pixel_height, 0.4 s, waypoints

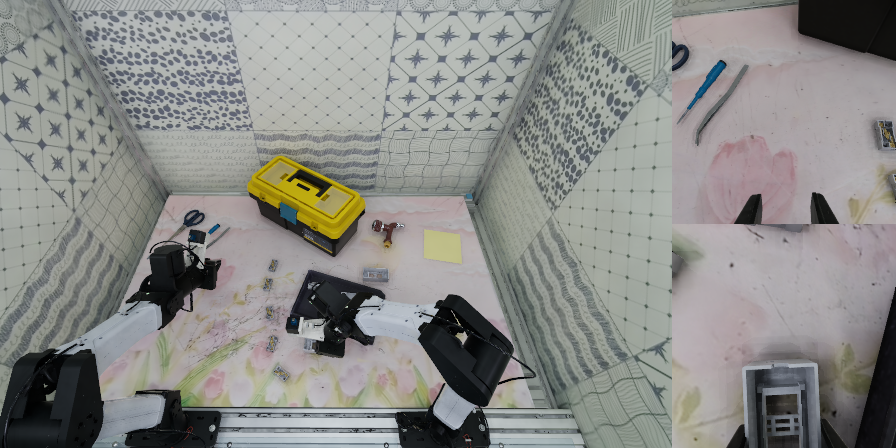R -39 857 296, -39 92 1, 8 2 100, 35. L -339 761 483, 14 59 80, 98 0 -17, 28. Camera 886, 0 77 63, 100 0 0

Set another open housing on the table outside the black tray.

R318344028502499508493 L212263125500500500501
